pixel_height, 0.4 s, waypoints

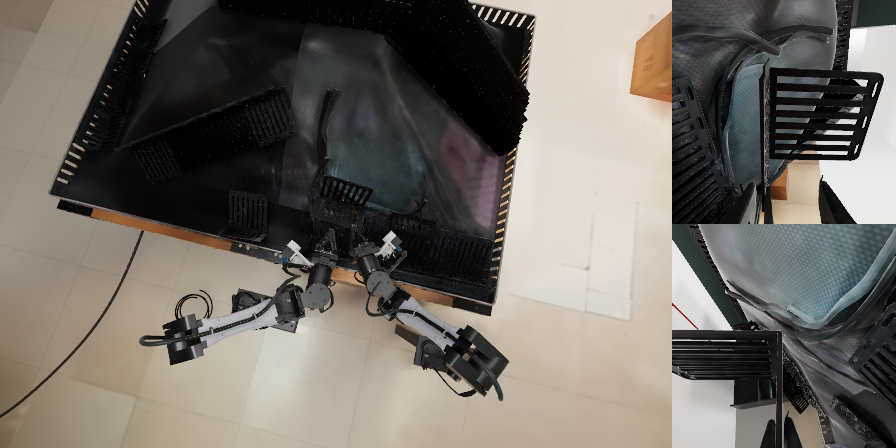R 54 913 182, -33 5 94, -14 98 -10, 4. L -15 880 155, 23 8 97, 7 -100 7, 39. Camera 1134, 0 98 21, 100 0 0

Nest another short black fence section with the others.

R355228222500500500496 L336221228499506504501
